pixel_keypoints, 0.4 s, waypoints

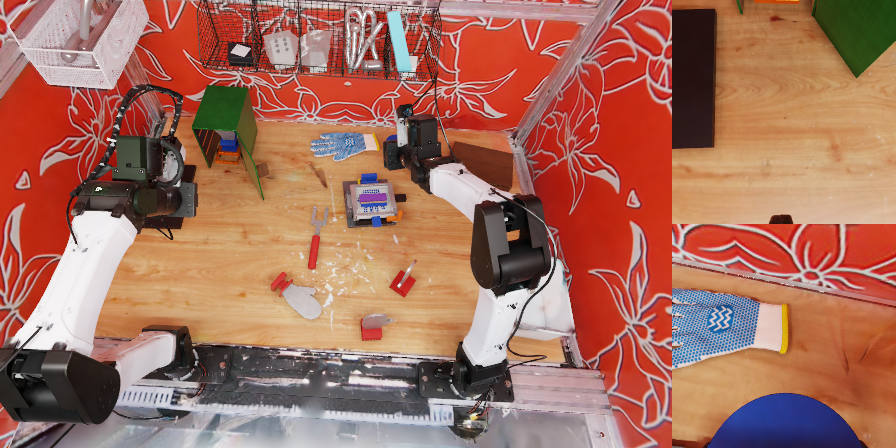R 157 -200 944, -18 -40 90, 98 -17 12, 58. L -314 -54 764, 0 -9 100, 100 5 0, 0. Camera 857, 2 -50 -86

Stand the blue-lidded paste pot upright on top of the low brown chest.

R640389489614367493641370481 L324463500356462500347462500
